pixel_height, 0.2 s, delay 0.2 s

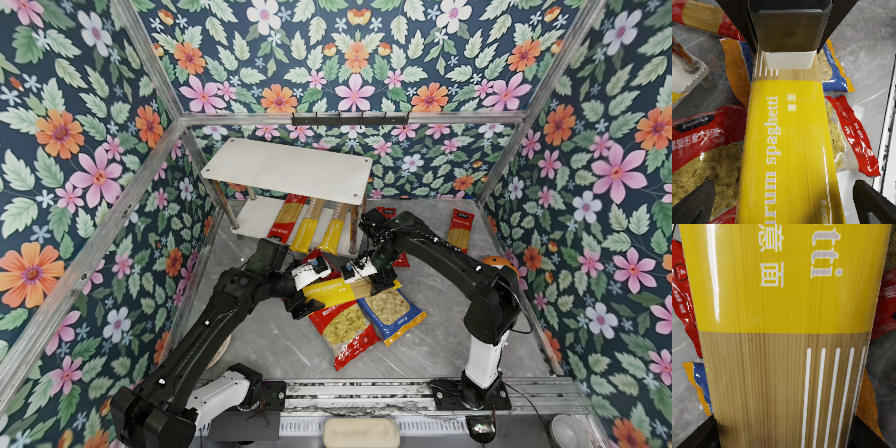R 90 738 376, -29 95 -14, -35 3 93, 72. L -62 681 322, 64 73 23, 35 -1 -94, 92. Camera 897, -1 78 63, 100 1 0

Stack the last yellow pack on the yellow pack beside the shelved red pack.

R369281164501500501460 L315291216500500500502
